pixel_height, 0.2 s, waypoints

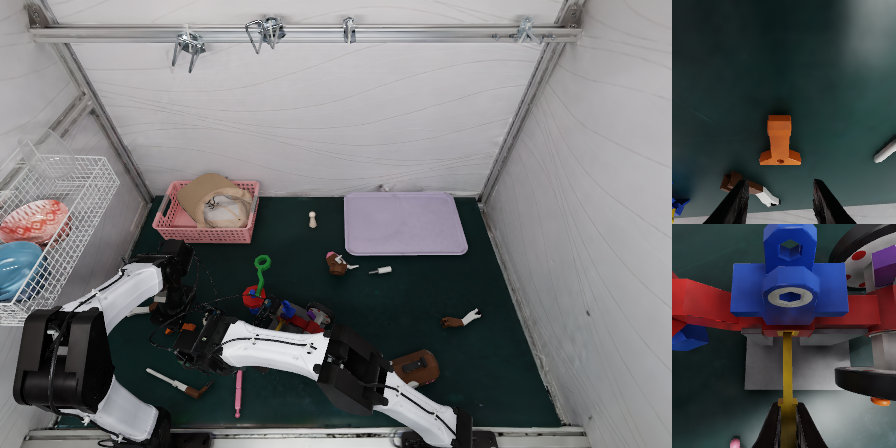R -154 810 331, 25 82 51, 89 1 -45, 12. L -392 834 399, -20 98 4, -17 0 -99, 44. Camera 900, 0 76 65, 100 0 0

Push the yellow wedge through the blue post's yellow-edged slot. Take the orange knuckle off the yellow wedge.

R270341093500501499488 L179319066500500500499
